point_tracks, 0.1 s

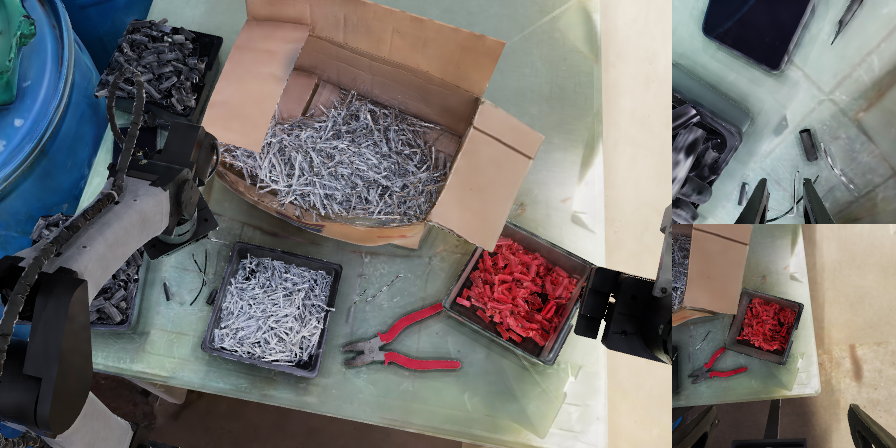R 290 80 596, 11 -6 99, 97 23 -10, 93. L -235 18 907, -22 22 95, 84 -45 30, 27. Camera 896, 0 -39 -92
0: (694.1, 336.3, 0.477)
1: (577.6, 292.5, 0.601)
2: (696.7, 321.4, 0.590)
10: (173.9, 217.4, 0.793)
11: (190.7, 228.9, 0.914)
12: (161.6, 243.3, 0.900)

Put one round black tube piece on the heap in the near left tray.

0: (694.1, 336.3, 0.477)
1: (577.6, 292.5, 0.601)
2: (696.7, 321.5, 0.590)
10: (174.7, 206.2, 0.799)
11: (195.7, 222.1, 0.920)
12: (169.6, 240.0, 0.907)
